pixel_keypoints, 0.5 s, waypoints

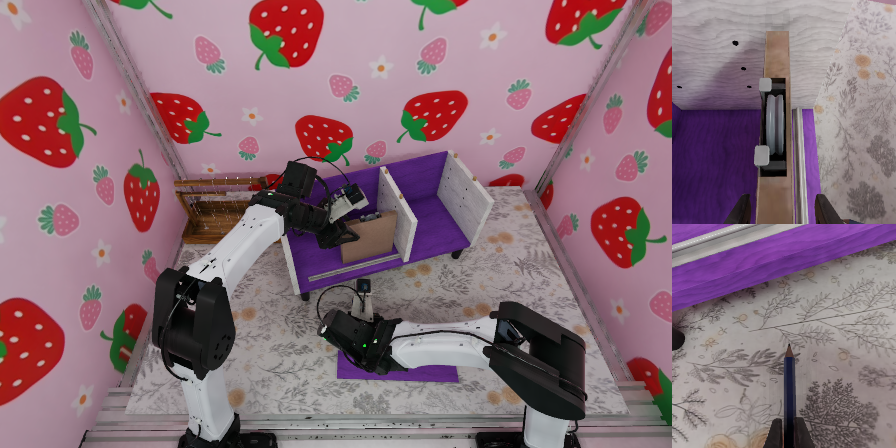R 46 222 834, -8 -12 99, 100 5 8, 6. L 37 16 805, 76 22 61, 28 73 -62, 37. Camera 836, -3 -64 -77

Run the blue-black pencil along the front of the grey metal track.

R527676512521642512528641509 L475492500520526498511495503
